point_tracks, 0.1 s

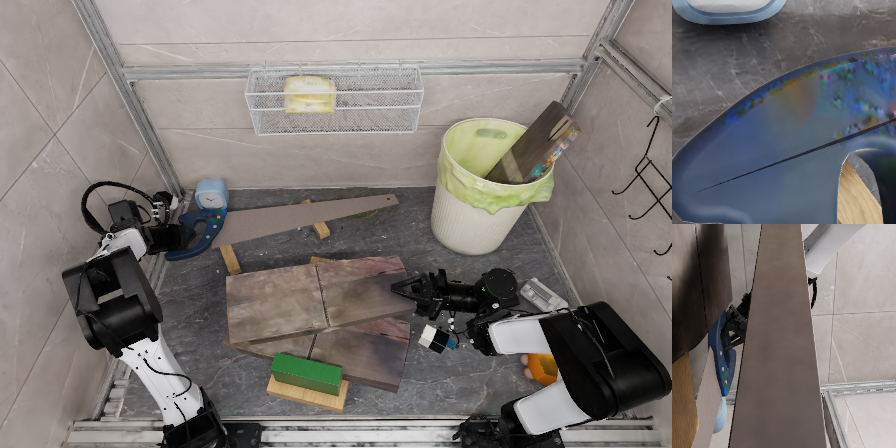R 123 136 734, -100 -9 0, 6 -66 -75, 19. L -400 29 980, 28 -8 96, 96 -6 -28, 27. Camera 876, -2 -64 -77
0: (455.9, 297.1, 0.735)
1: (395.0, 296.5, 0.749)
2: (398.6, 286.5, 0.720)
10: (153.5, 240.3, 0.865)
11: (194.6, 234.3, 0.973)
12: (180.0, 235.1, 0.986)

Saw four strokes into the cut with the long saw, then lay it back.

0: (455.6, 297.1, 0.738)
1: (395.7, 292.9, 0.747)
2: (397.6, 287.7, 0.732)
10: (155.3, 251.0, 0.878)
11: (195.1, 246.2, 0.985)
12: (189.6, 247.8, 0.993)
